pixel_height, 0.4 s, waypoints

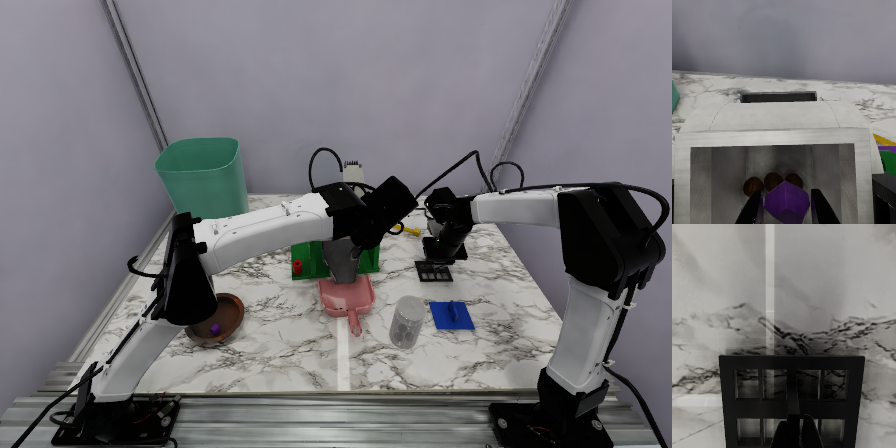R 287 597 549, 0 97 24, 100 0 1, 6. L 34 402 540, -12 41 91, 99 0 13, 26. Camera 636, 1 64 77, 100 -1 0

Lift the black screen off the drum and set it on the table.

R436266035497498503494 L348206243502501498474
